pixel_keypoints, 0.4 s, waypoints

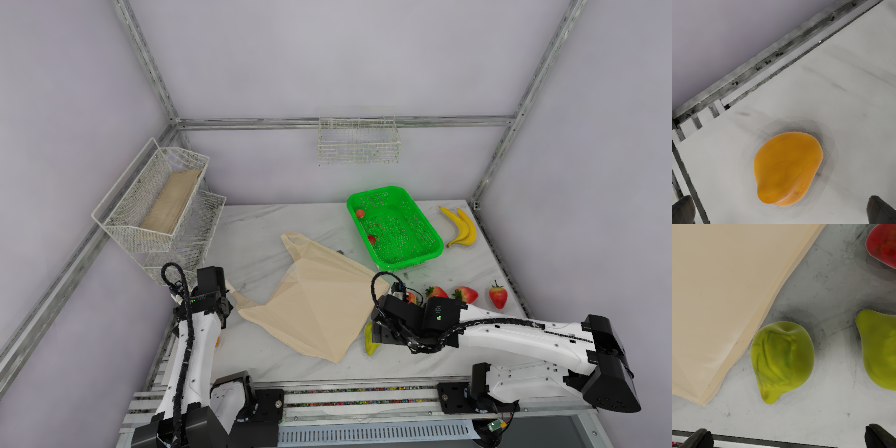R 139 286 729, -20 37 91, 98 13 16, 80. L -373 268 745, -57 41 71, 50 -52 70, 92. Camera 860, 0 -66 -75

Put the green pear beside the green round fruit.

done
